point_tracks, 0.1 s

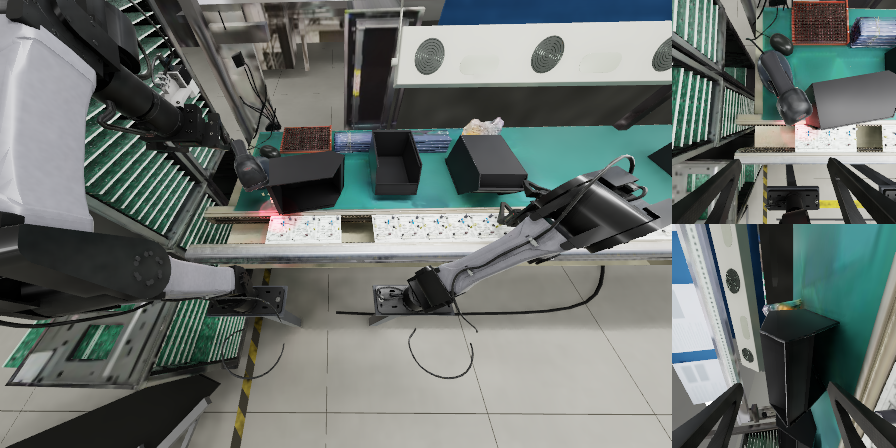R 561 -90 595, 10 -80 60, -1 60 80, 91. L -294 -175 425, 3 6 100, 100 -2 -2, 92. Camera 565, -2 -52 -85
0: (536.2, 226.1, 0.523)
1: (530.6, 181.4, 0.550)
2: (503.2, 207.1, 0.639)
10: (150.9, 110.2, 0.306)
11: (229.1, 144.8, 0.424)
12: (179.8, 146.5, 0.427)

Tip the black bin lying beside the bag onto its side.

0: (538.9, 225.0, 0.520)
1: (532.2, 179.5, 0.545)
2: (503.7, 205.5, 0.636)
10: (150.9, 110.2, 0.306)
11: (229.1, 144.8, 0.424)
12: (179.7, 146.5, 0.427)
